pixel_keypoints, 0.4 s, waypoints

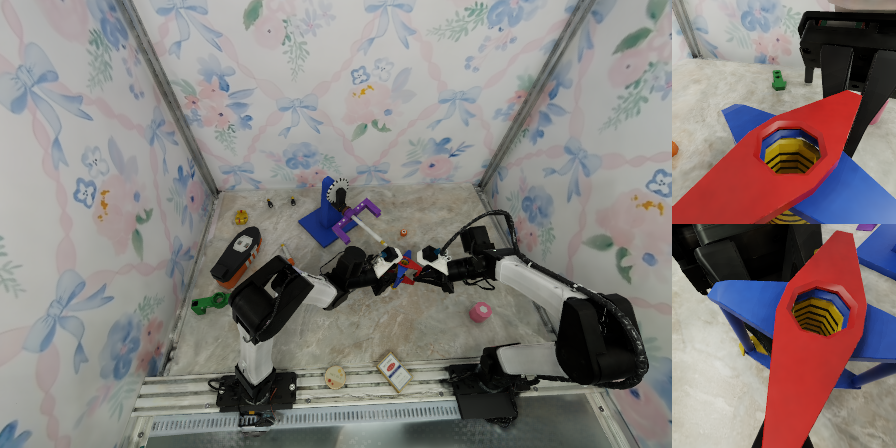R 240 155 814, -80 27 53, 16 -76 63, 7. L 184 139 825, 92 -7 39, 31 74 -59, 29. Camera 859, 1 -62 -78

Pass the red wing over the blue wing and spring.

R624568502582588495580570506 L526579500563573511560566490
